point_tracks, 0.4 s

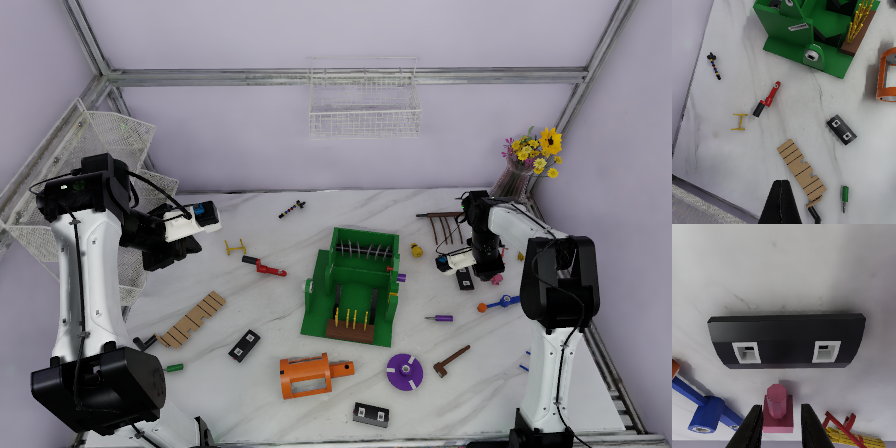R 379 124 994, 26 62 74, -2 -76 64, 25. L -264 44 721, 41 28 87, 29 86 -41, 0. Camera 878, 0 -64 -77
0: (485.2, 245.6, 0.905)
1: (486.6, 280.1, 0.980)
2: (481.9, 265.4, 1.008)
10: (138.9, 230.9, 0.617)
11: (194.8, 252.6, 0.717)
12: (193.3, 243.0, 0.725)

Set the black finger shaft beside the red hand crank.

0: (487.2, 242.0, 0.884)
1: (488.3, 277.2, 0.960)
2: (483.4, 261.9, 0.988)
10: (138.8, 230.9, 0.617)
11: (194.8, 252.6, 0.717)
12: (193.3, 243.0, 0.725)
